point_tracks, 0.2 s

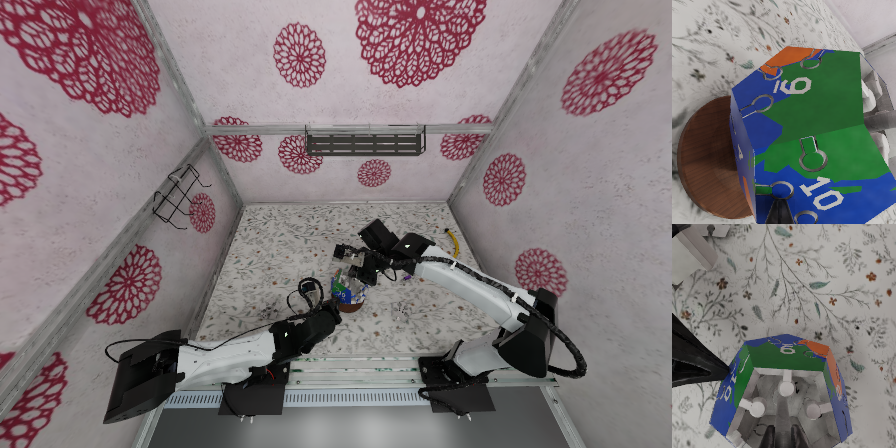R 50 158 651, -53 45 72, 22 -75 62, 10. L 3 256 682, 48 -27 83, 69 -46 -55, 0. Camera 799, 0 -64 -77
0: (376.9, 261.8, 0.565)
1: (350.8, 277.8, 0.642)
2: (352.4, 269.5, 0.661)
10: (317.1, 325.1, 0.582)
11: (339.1, 299.7, 0.677)
12: (335.0, 301.2, 0.688)

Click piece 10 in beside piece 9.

0: (377.0, 265.0, 0.574)
1: (353.7, 281.1, 0.654)
2: (354.7, 275.5, 0.667)
10: (316.1, 326.9, 0.574)
11: (338.9, 300.9, 0.668)
12: (334.7, 302.4, 0.679)
